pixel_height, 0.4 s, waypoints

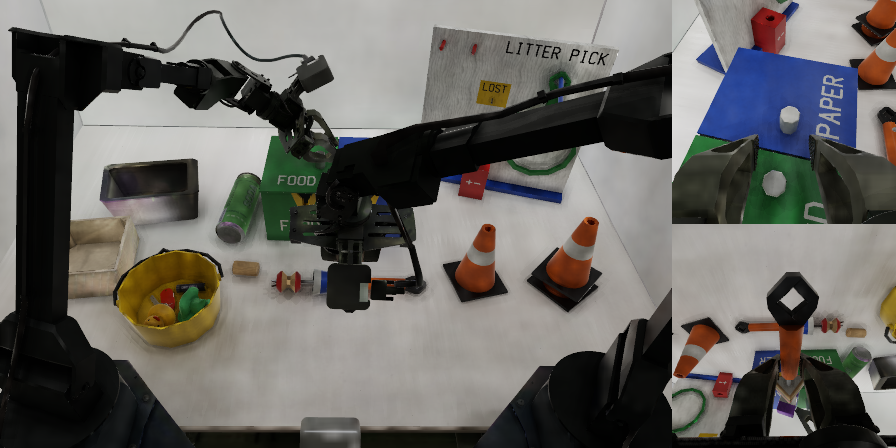R 18 530 480, 1 94 34, -100 0 4, 20. L -6 536 734, 72 68 11, 18 -2 -98, 40. Camera 697, 0 70 72, 100 0 0

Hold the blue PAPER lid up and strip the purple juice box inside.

R351255167500500500480 L339147167502503498499
